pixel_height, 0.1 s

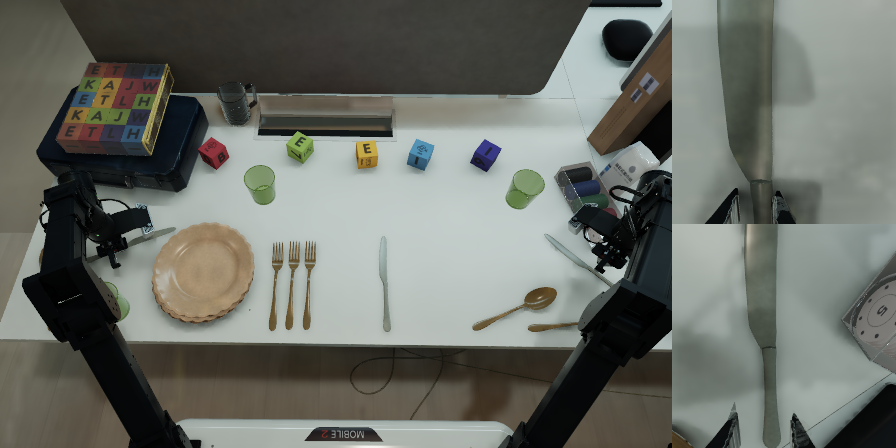R 569 887 391, 8 100 -2, 73 -4 69, 23. L -509 945 452, -4 100 8, 40 9 -91, 16. Camera 958, -1 88 47, 100 1 0

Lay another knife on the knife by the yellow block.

R606258071500500500501 L119245013500500500484
